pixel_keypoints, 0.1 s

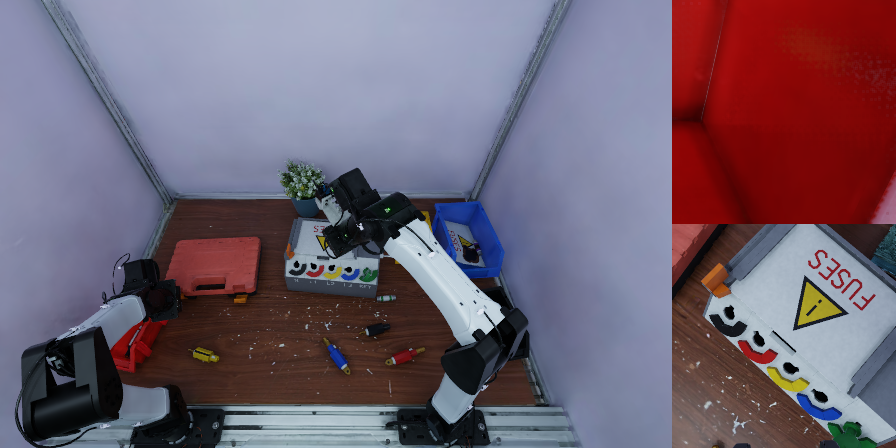R 3 34 736, -32 19 93, 81 -45 37, 32. L -455 213 910, -9 17 98, -17 -97 16, 17. Camera 877, -1 -64 -77

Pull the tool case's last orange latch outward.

R521509500491531498511513502 L324625495342612496343636491
